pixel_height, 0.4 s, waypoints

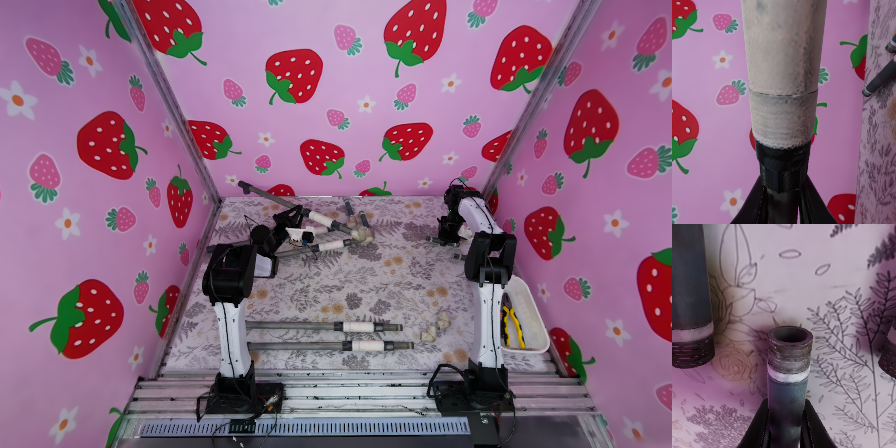R 392 879 643, 1 100 8, -25 8 -96, 21. L -138 727 670, 56 -13 81, 17 98 5, 22. Camera 894, -1 77 64, 100 2 0

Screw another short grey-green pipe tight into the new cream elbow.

R447234065503500501479 L300210167501500500478
